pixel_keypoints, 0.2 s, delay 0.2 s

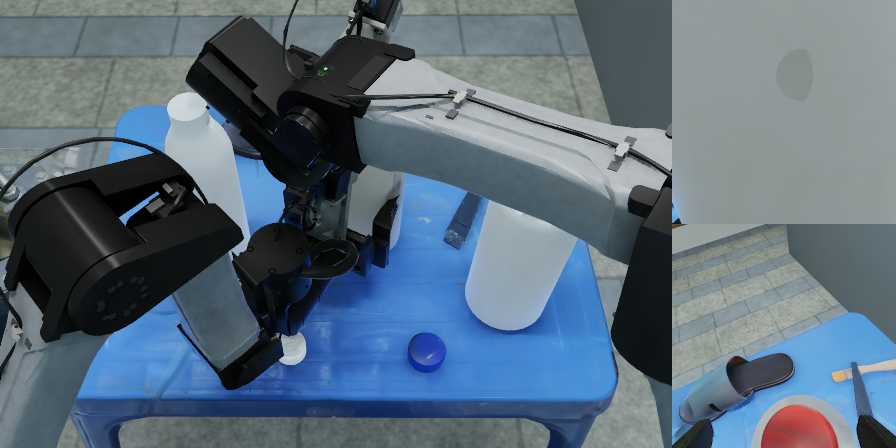R 28 -132 682, 31 -41 86, 91 39 -14, 86. L 31 -42 793, 49 -71 50, 87 39 -30, 81. Camera 722, -1 -58 -81

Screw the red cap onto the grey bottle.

R529362493478304496589313509 L474562500550461508504431493
